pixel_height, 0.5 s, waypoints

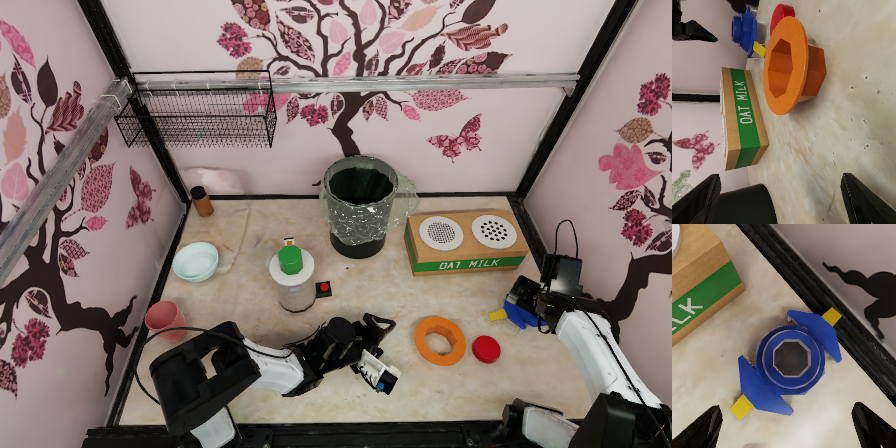R 479 776 408, 36 80 47, 80 -1 -60, 91. L 105 814 338, 81 42 42, -27 89 -36, 88. Camera 905, -1 76 65, 100 1 0

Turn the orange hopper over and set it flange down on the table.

R540303129500500500501 L395345091520515496500
